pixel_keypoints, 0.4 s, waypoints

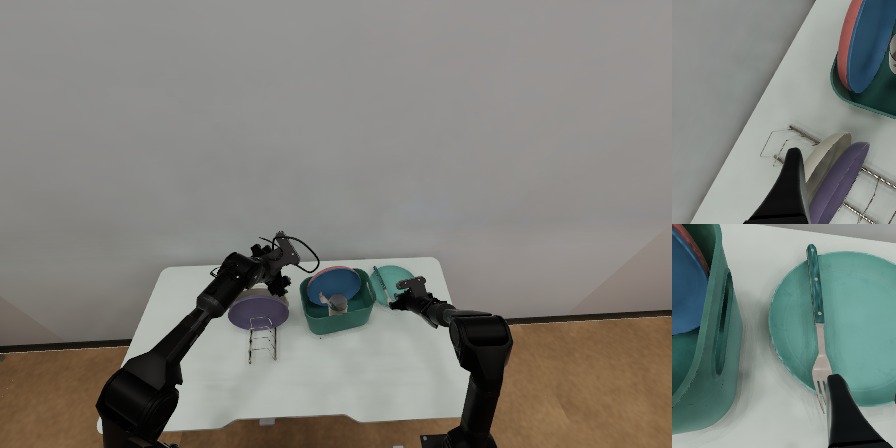R 225 246 1051, -21 1 98, 96 -18 21, 29. L -153 123 832, 18 12 98, 54 81 -20, 68. Camera 1056, 2 -70 -72

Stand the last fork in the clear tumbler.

R569606601547598588563593590 L426569500453590499435545501
